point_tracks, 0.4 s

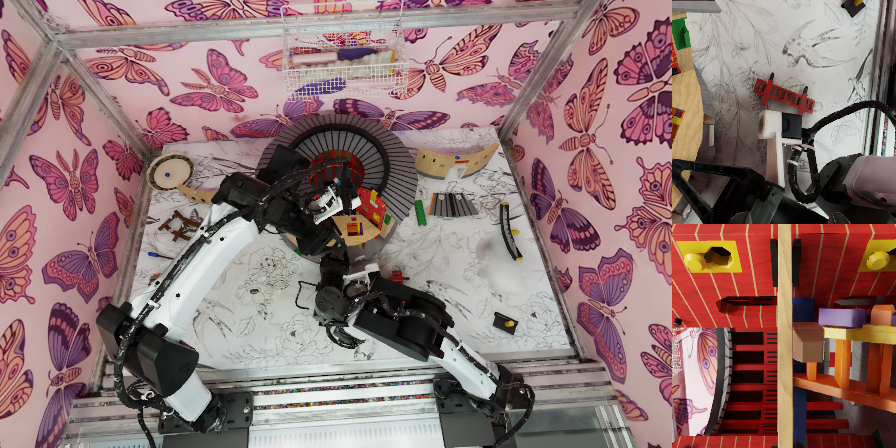R 12 48 844, 20 -88 44, 1 45 89, 5. L 5 33 677, 69 36 62, 29 65 -70, 33. Camera 869, -1 -44 -90
0: (330.7, 289.1, 0.791)
1: (340.7, 241.1, 0.833)
2: (340.7, 245.0, 0.855)
10: (292.4, 217.9, 0.602)
11: (342.6, 249.6, 0.658)
12: (334.8, 231.5, 0.695)

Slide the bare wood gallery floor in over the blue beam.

0: (330.2, 286.2, 0.795)
1: (339.0, 238.6, 0.838)
2: (339.0, 241.8, 0.856)
